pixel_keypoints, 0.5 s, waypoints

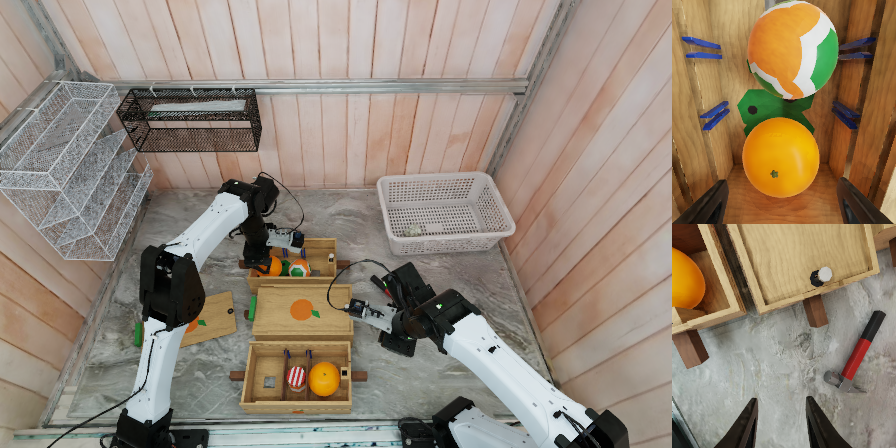R 111 235 779, -25 39 88, 31 -83 46, 35. L -185 93 960, 10 65 75, -1 76 -65, 75. Camera 882, 0 -63 -77

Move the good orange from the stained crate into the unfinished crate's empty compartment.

R575648500547681498554640502 L423524533431586532436539532
